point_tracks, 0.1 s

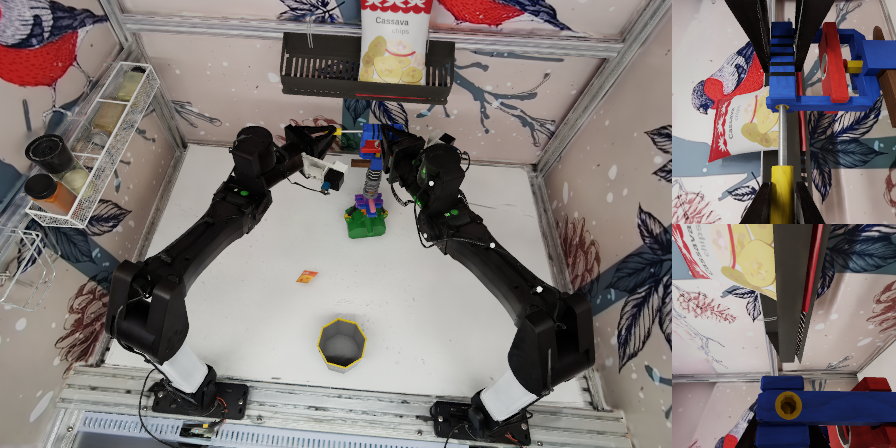R 101 -185 783, -42 -77 48, -1 54 84, 20. L -12 -186 781, 74 -55 38, -2 55 84, 13. Camera 935, 1 -53 -85
0: (415.2, 175.6, 0.726)
1: (386.0, 127.3, 0.767)
2: (383.6, 141.4, 0.800)
10: (283.5, 162.2, 0.736)
11: (329.9, 139.6, 0.795)
12: (330.0, 127.5, 0.767)

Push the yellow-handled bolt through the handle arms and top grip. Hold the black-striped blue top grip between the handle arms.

0: (411.9, 176.7, 0.724)
1: (380.6, 132.7, 0.773)
2: (379.6, 139.8, 0.790)
10: (293.5, 163.5, 0.735)
11: (339.9, 138.6, 0.788)
12: (340.1, 131.4, 0.771)
